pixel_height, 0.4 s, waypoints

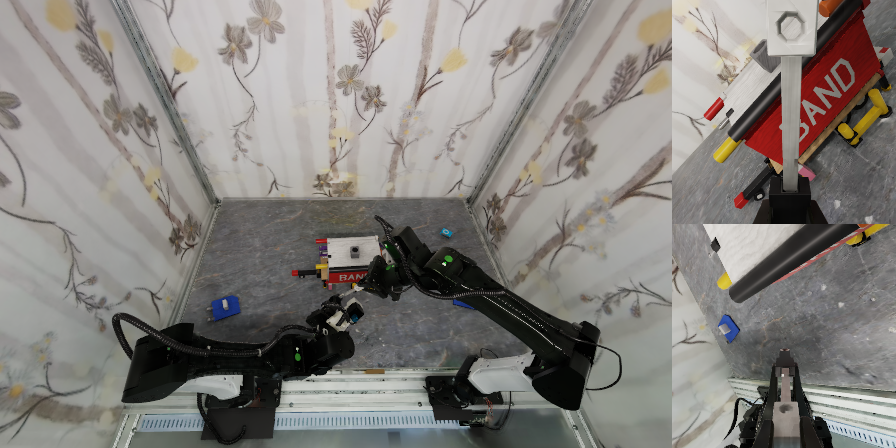R 81 654 335, -60 78 19, 70 62 -36, 15. L 5 732 321, 23 29 93, 70 62 -36, 19. Camera 893, 1 77 64, 100 -1 0

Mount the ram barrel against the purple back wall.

R362286232500500500485 L335302161500500500488
